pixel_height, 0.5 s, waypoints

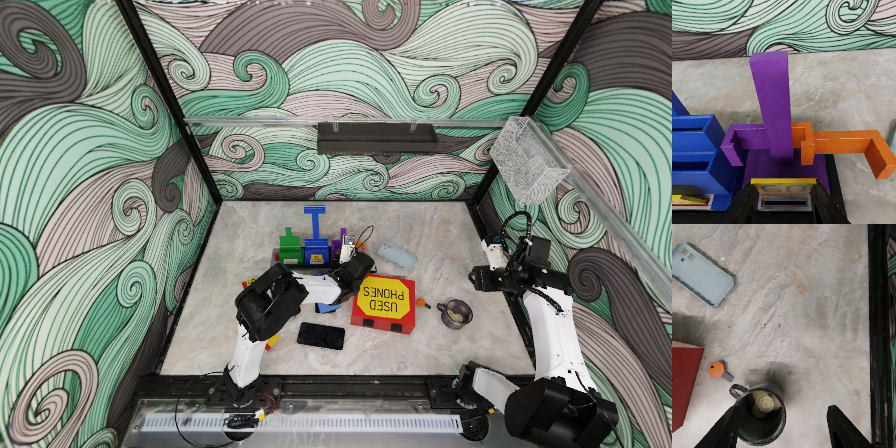R 427 702 385, -3 85 52, 100 0 5, 59. L 37 805 529, -5 42 90, 100 7 3, 40. Camera 894, 1 77 64, 100 -1 0

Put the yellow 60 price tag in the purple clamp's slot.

R482277191500500500501 L344254089499501503495
